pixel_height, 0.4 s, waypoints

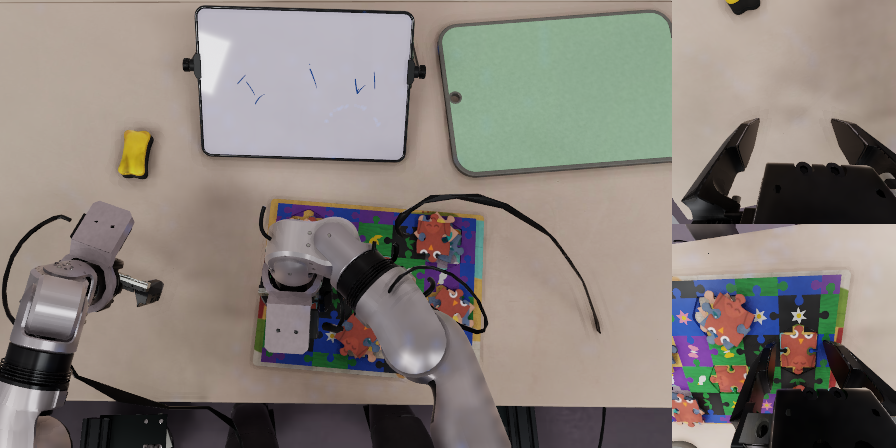R -56 839 99, -1 96 -28, -100 0 6, 54. L -278 812 136, 10 96 26, 94 0 -33, 86. Camera 859, -1 97 24, 100 1 0

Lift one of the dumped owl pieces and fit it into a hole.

R299298038500517500525 L126275047
